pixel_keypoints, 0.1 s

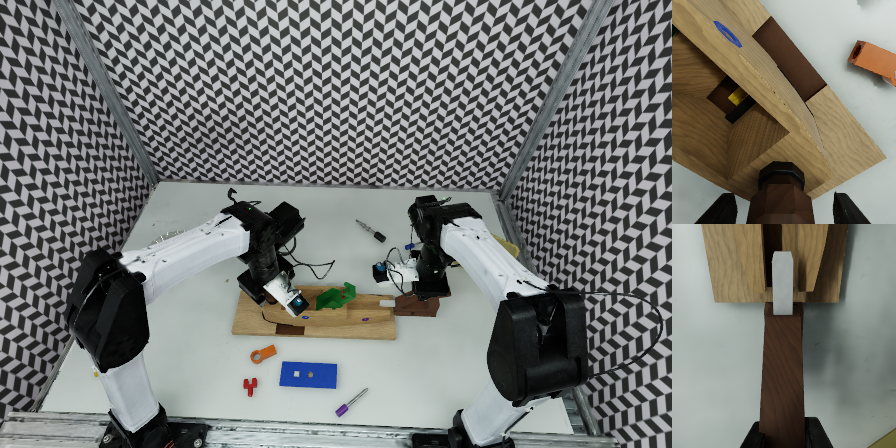R 190 152 786, -1 65 76, 3 -76 65, 22. L -147 156 796, -1 64 77, -68 55 -47, 55. Camera 817, 1 -65 -76

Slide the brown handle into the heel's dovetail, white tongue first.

R596556500585607509584595491 L428559500430610512442595488
